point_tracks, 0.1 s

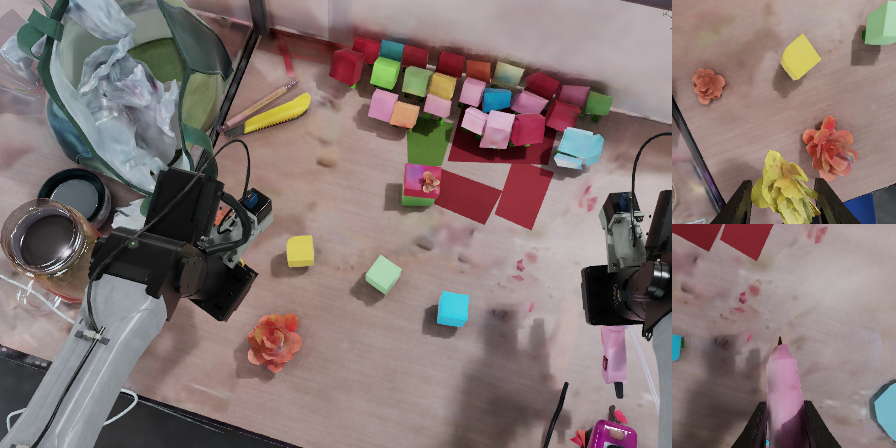R 335 86 815, 8 10 99, 100 -6 -7, 26. L -135 70 841, 20 15 97, 81 54 -24, 46. Camera 953, 0 -36 -93
0: (645.4, 293.9, 0.696)
1: (588.7, 294.8, 0.816)
2: (627.0, 292.7, 0.813)
10: (191.5, 272.3, 0.725)
11: (250.0, 293.9, 0.833)
12: (210.4, 265.1, 0.849)

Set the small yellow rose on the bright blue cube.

0: (636.6, 288.9, 0.696)
1: (589.7, 293.6, 0.815)
2: (605.5, 289.7, 0.815)
10: (222.3, 250.2, 0.718)
11: (274.1, 270.6, 0.830)
12: (234.7, 244.8, 0.842)
